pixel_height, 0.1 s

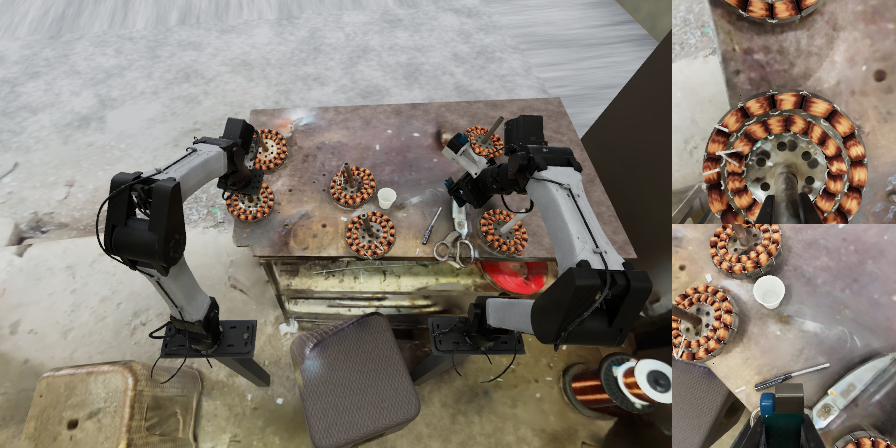R 274 656 483, -40 82 41, 72 1 69, 21. L -232 771 565, -3 94 33, 98 9 -16, 15. Camera 862, 0 86 51, 100 0 0

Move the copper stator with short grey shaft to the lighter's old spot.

R456189206500500500479 L248185096511498499485
